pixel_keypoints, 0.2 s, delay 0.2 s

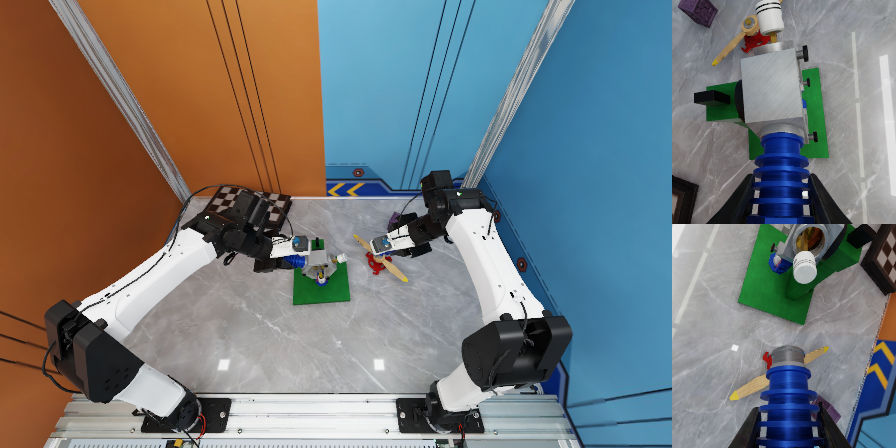R 145 56 684, -47 36 81, -33 -92 22, 40. L -122 95 699, 53 38 76, -2 90 -44, 39. Camera 796, -1 -64 -77

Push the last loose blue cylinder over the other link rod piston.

R578510466544527489542517469 L416538515453560518454550493
